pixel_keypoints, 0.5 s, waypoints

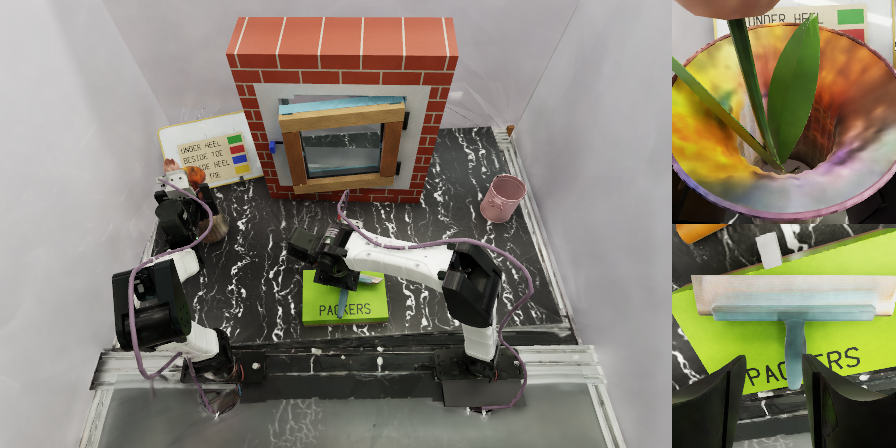R 7 139 919, 11 18 98, 97 18 -14, 46. L -380 -75 1012, -19 -74 65, 98 -19 7, 72. Camera 964, -4 -52 -85

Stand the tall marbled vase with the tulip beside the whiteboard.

R497582500492581500515588500 L345490517351433500332441500
